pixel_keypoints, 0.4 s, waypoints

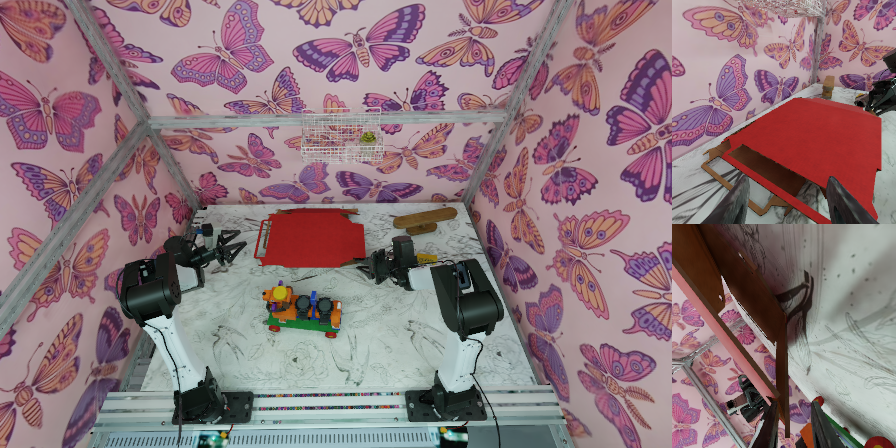R 79 136 973, -76 -1 65, 15 97 19, 23. L -316 47 945, 85 -42 33, 53 64 -55, 55. Camera 906, -1 -63 -77

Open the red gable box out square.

R553563499521551501523565499 L369546500410535497401509503
